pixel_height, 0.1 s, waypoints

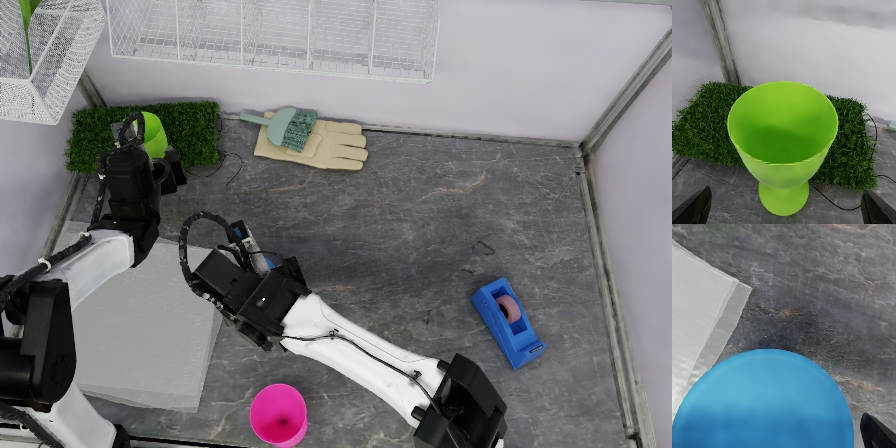R -107 765 289, -11 84 54, 93 -11 35, 90. L -345 758 537, -25 38 89, 96 1 27, 91. Camera 913, 2 88 47, 100 -2 0

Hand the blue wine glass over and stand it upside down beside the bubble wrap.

R255278167503501507501 L146146139499501500500
